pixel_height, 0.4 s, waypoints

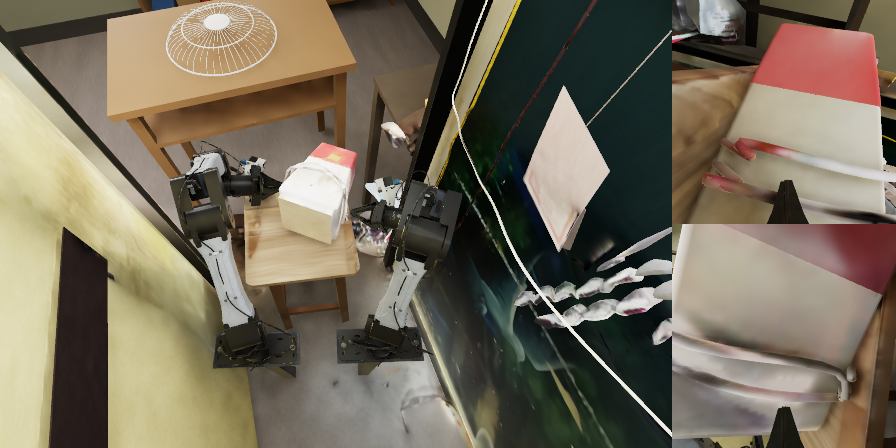R 44 844 474, -93 22 29, 28 95 17, 0. L -160 839 559, 95 28 17, 23 -94 26, 0. Camera 913, -1 89 46, 100 1 0

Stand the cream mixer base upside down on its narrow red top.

R356220058455497518500 L279194064513502505500
